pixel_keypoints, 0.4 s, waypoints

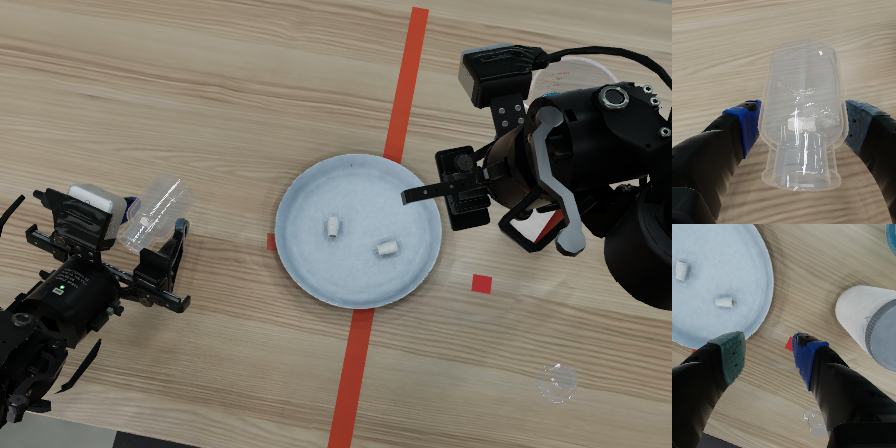R 120 -26 585, -13 11 98, 97 -20 15, 29. L -177 -6 673, 39 -59 71, 90 39 -18, 47. Camera 656, 0 -39 -92

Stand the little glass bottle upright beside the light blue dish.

R621555631543549599580515601 L244557396347515454303484449
